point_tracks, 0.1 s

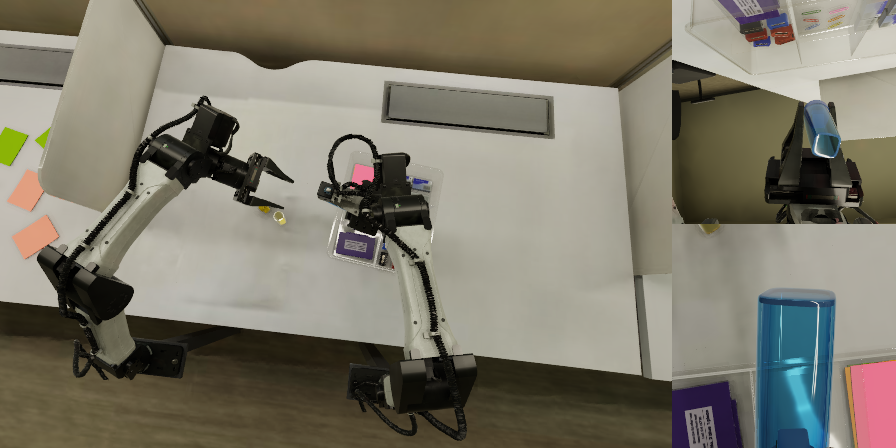R 35 -39 751, -39 -8 92, 32 -95 5, 25. L -113 -65 704, 85 34 40, 34 -94 7, 56. Camera 883, 0 -21 -98
0: (378.7, 209.0, 0.642)
1: (348.5, 216.4, 0.750)
2: (354.8, 197.6, 0.753)
10: (227.7, 170.2, 0.656)
11: (289.4, 176.7, 0.707)
12: (276.7, 209.9, 0.702)

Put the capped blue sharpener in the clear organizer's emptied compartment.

0: (386.0, 200.1, 0.686)
1: (372.8, 212.8, 0.805)
2: (376.4, 196.8, 0.807)
10: (219.2, 169.3, 0.635)
11: (283.6, 174.6, 0.685)
12: (271.0, 209.2, 0.682)
